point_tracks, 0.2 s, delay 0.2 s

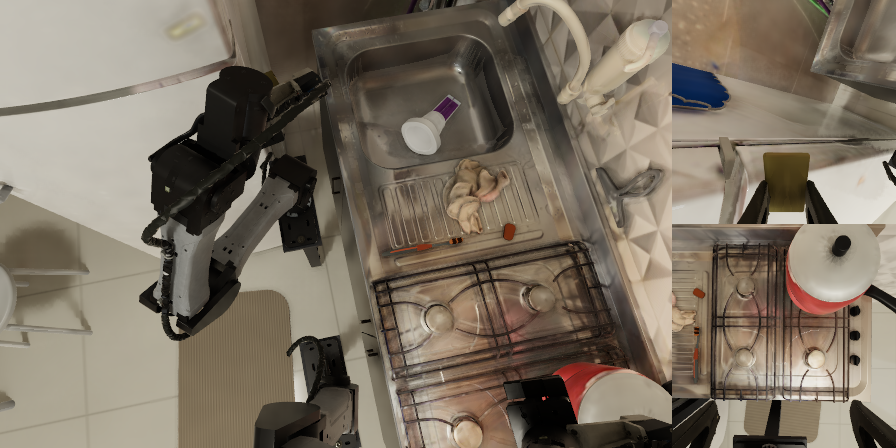R 264 249 497, 44 11 89, 21 95 -22, 93. L -119 -206 611, 2 -70 71, 41 66 64, 27. Camera 940, 0 -24 -97
0: (552.9, 465.8, 0.390)
1: (533.5, 377.4, 0.510)
2: (564.0, 474.2, 0.485)
10: (243.2, 131.9, 0.525)
11: (266.1, 102.6, 0.626)
12: (249.6, 75.6, 0.596)

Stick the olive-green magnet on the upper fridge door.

10: (209.5, 145.9, 0.466)
11: (190.2, 69.4, 0.511)
12: (168.0, 52.1, 0.470)
